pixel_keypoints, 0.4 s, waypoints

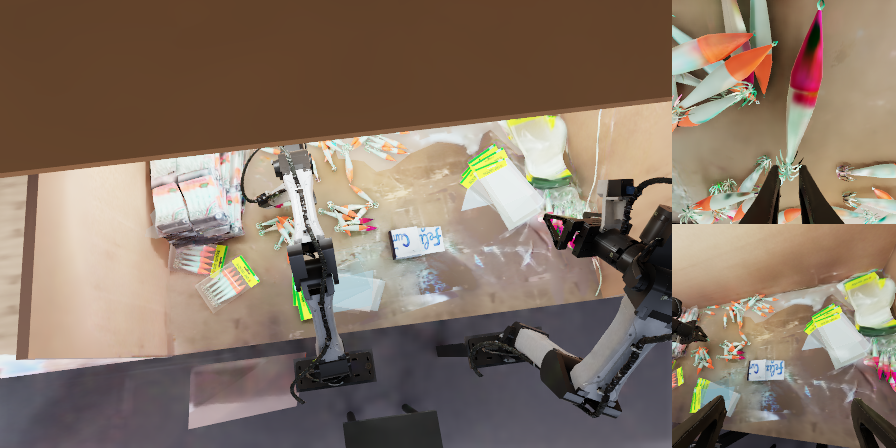R 449 -11 864, -29 -48 83, 95 -4 31, 93. L -93 -67 1240, 0 28 96, -29 -92 27, 16. Camera 1239, 0 -28 -96

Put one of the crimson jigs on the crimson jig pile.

R782540500708493500754490500 L483435462484456464484467467
